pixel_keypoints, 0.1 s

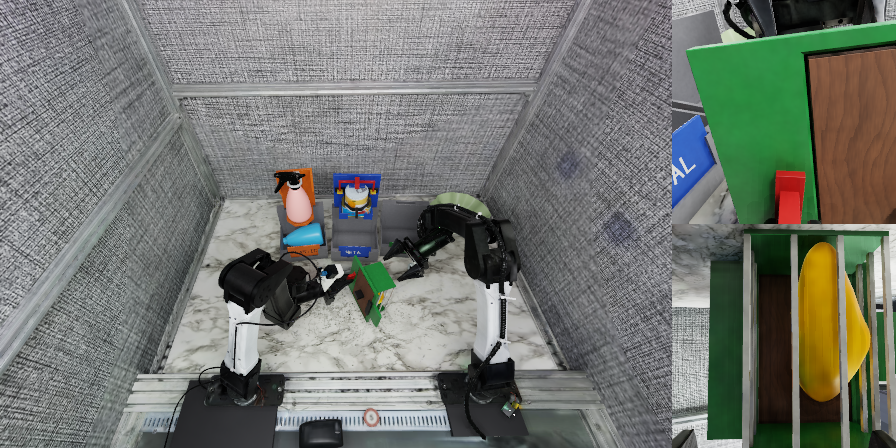R 180 135 862, -83 56 5, 41 67 -61, 79. L 39 173 877, 92 -21 33, 36 78 -50, 13. Camera 856, -2 -66 -75

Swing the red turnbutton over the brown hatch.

R590533500548546503568586496 L476598500513587503510577497
